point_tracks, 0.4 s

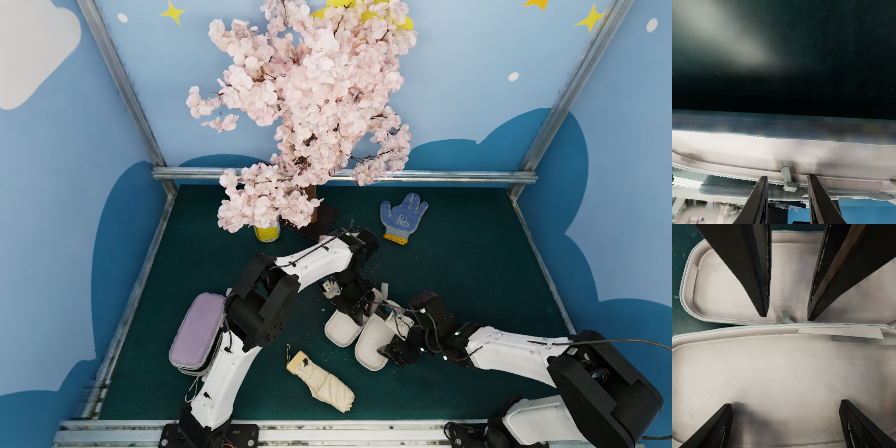R 131 282 899, -55 24 80, 53 -65 55, 79. L 65 236 914, 27 82 51, 64 -55 54, 28. Camera 891, 3 -63 -78
0: (425.0, 338.3, 0.803)
1: (379.9, 354.9, 0.872)
2: (397.7, 322.0, 0.926)
10: (349.8, 282.6, 0.854)
11: (367.6, 311.2, 0.927)
12: (356.1, 324.2, 0.902)

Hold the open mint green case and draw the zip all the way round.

0: (429.0, 346.0, 0.806)
1: (385.6, 364.5, 0.875)
2: (403.6, 331.5, 0.932)
10: (350.6, 284.8, 0.851)
11: (368.4, 313.4, 0.924)
12: (356.7, 326.7, 0.898)
